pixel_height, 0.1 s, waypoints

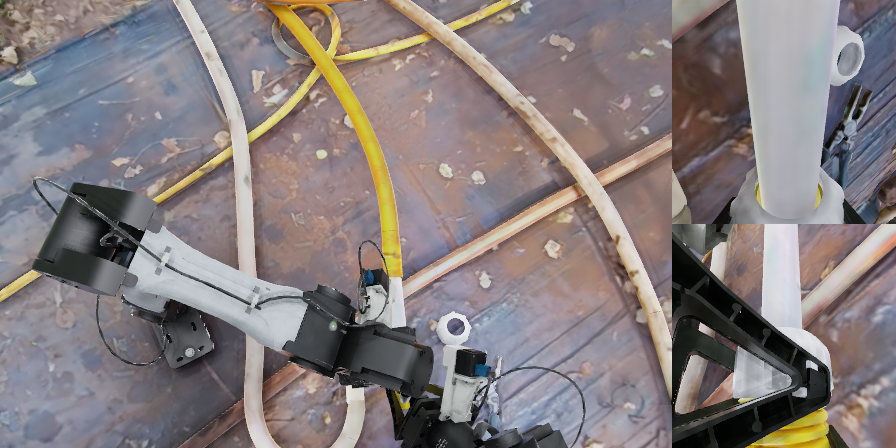R 93 914 42, -50 56 66, 79 62 7, 42. L 89 911 73, 47 88 -3, 88 -46 6, 47. Camera 1003, 0 96 29, 100 0 0

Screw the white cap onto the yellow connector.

R404386090501499508458 L400362092502499489454
